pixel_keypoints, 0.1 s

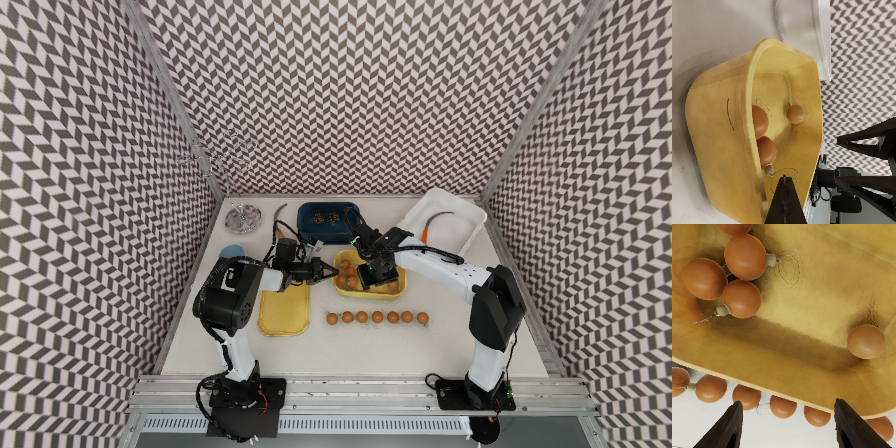R 115 179 845, -5 53 84, 95 -23 20, 58. L -3 158 907, 94 7 34, 34 -45 -83, 0. Camera 882, 0 -63 -78

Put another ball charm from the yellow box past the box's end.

R533556508515581515542577502 L464573503499573507497576506
